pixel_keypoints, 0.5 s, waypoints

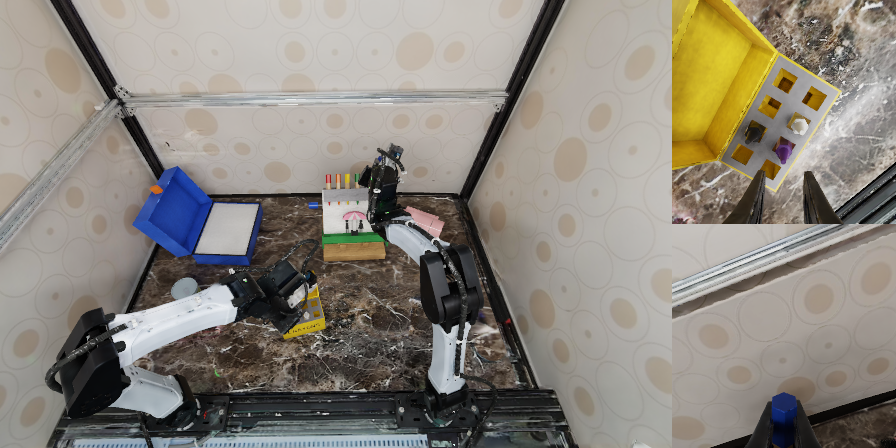R 126 -182 914, 8 -75 66, 93 29 21, 13. L -115 237 805, 23 42 88, 70 55 -45, 27. Camera 897, 0 -64 -77

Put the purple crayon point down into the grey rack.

R538458519535417519541419516 L442628543465647540456631535
